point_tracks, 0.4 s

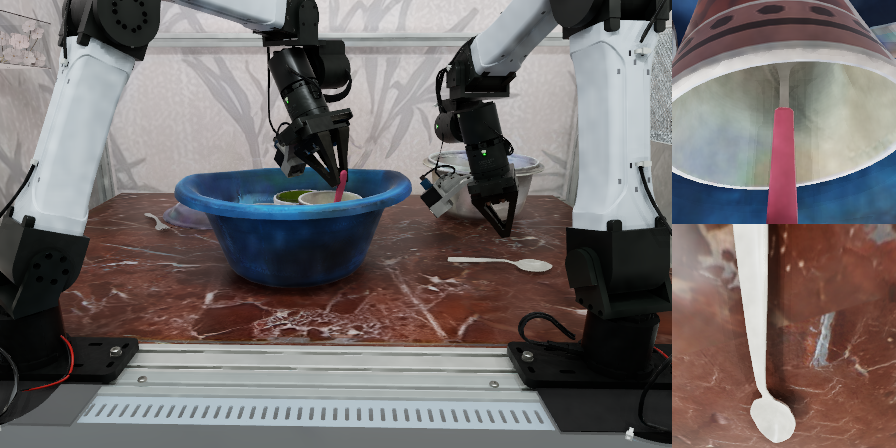R 266 5 759, 29 93 21, 35 -31 89, 23. L 2 -66 691, 39 92 -4, 74 -29 61, 12. Camera 303, 0 -95 -31
0: (486.5, 153.9, 0.734)
1: (503.3, 231.3, 0.740)
2: (504.3, 222.7, 0.778)
10: (304.8, 102.2, 0.696)
11: (345.2, 175.4, 0.701)
12: (329.0, 180.5, 0.682)

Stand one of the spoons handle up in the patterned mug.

0: (485.1, 158.8, 0.732)
1: (501.2, 236.7, 0.736)
2: (502.6, 228.2, 0.775)
10: (303.8, 111.2, 0.705)
11: (340.9, 184.3, 0.707)
12: (330.6, 187.7, 0.695)
